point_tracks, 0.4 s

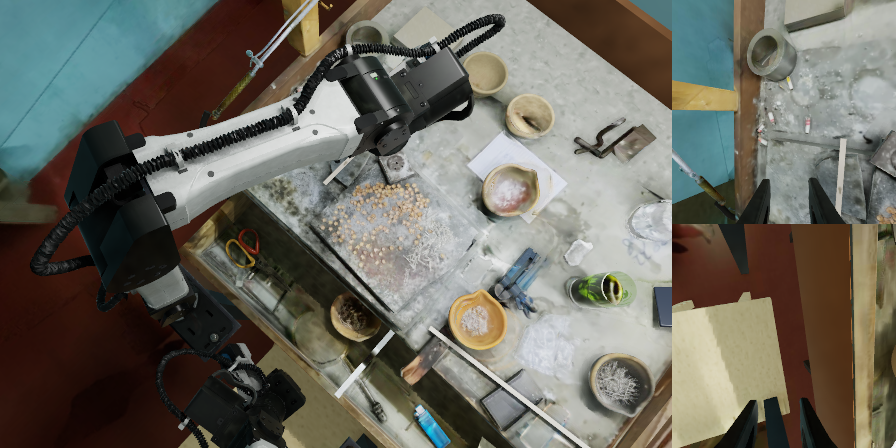R -101 281 755, 5 -4 100, 76 -65 -6, 30. L 39 -179 637, -7 -41 91, 68 65 35, 27. Camera 740, 2 -22 -97
0: (263.7, 417.7, 0.636)
1: (267.5, 392.9, 0.757)
2: (289.2, 375.1, 0.754)
10: (374.9, 118.3, 0.528)
11: (372.5, 115.0, 0.645)
12: (351.5, 91.3, 0.629)

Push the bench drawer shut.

0: (268.4, 419.8, 0.639)
1: (274.3, 395.1, 0.760)
2: (296.1, 377.6, 0.756)
10: (374.9, 118.4, 0.528)
11: (372.5, 115.0, 0.645)
12: (351.5, 91.3, 0.629)
